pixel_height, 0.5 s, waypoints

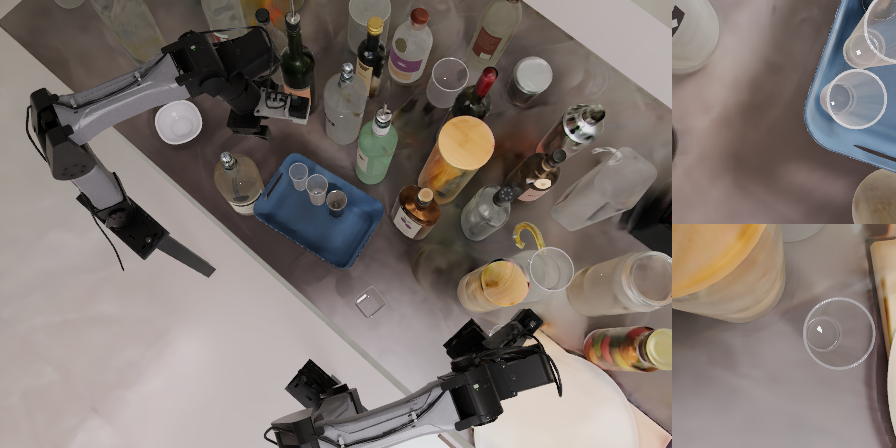R 269 1001 5, 29 91 30, 69 2 -72, 70. L -112 1003 418, 38 92 -8, -21 0 -98, 54. Camera 1218, 1 98 22, 100 -1 0

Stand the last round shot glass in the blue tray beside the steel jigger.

R493353196504498493499 L247107240499497500499
